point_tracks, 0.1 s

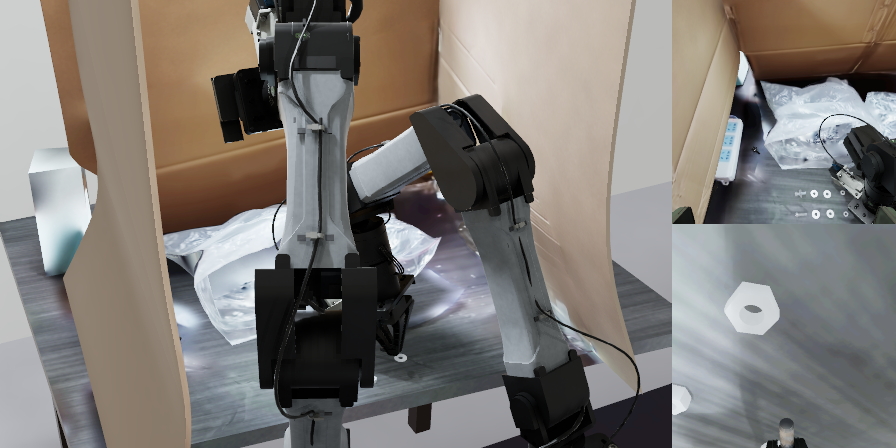R 82 173 1383, 23 90 37, 43 -44 79, 9. L -77 -124 1076, -33 9 94, 92 -19 34, 92. Camera 844, 0 -87 -49
0: (375.1, 271.4, 1.338)
1: (389.8, 351.5, 1.371)
2: (397.7, 340.5, 1.394)
10: (298.8, 87.9, 0.963)
11: (313.6, 104.1, 1.095)
12: (217.5, 119.5, 1.057)

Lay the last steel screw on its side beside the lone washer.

0: (377.3, 257.6, 1.323)
1: (389.6, 336.1, 1.365)
2: (395.8, 327.3, 1.382)
10: (298.8, 87.9, 0.963)
11: (313.5, 104.0, 1.095)
12: (217.4, 119.5, 1.056)
